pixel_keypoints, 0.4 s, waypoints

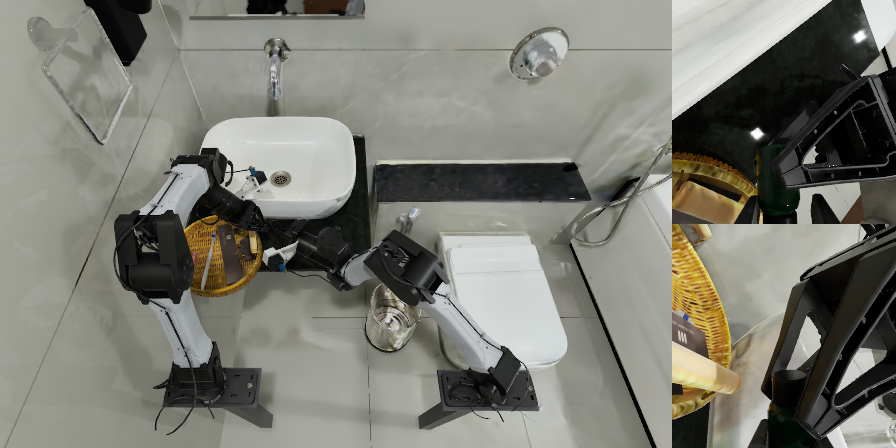R -174 3 954, -88 -45 14, 26 -71 -65, 22. L -194 7 933, 54 47 69, 70 19 -68, 31. Camera 905, -1 -56 -83

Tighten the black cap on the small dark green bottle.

R470549492434512495439499510 L386470493430504492418498498
